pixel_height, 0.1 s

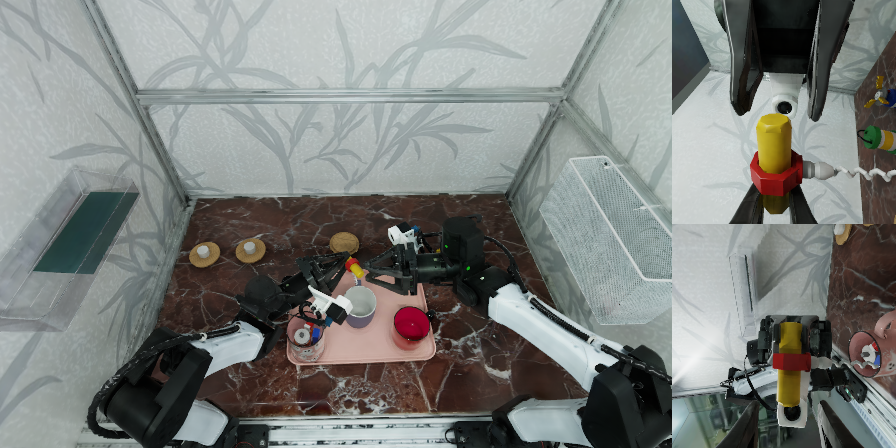R 71 604 375, -99 17 2, 17 99 -2, 39. L 16 616 413, 85 -22 48, 26 97 0, 18. Camera 889, 0 77 64, 100 0 0

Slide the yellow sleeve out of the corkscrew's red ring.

R365271284499502500501 L344260273500500500482
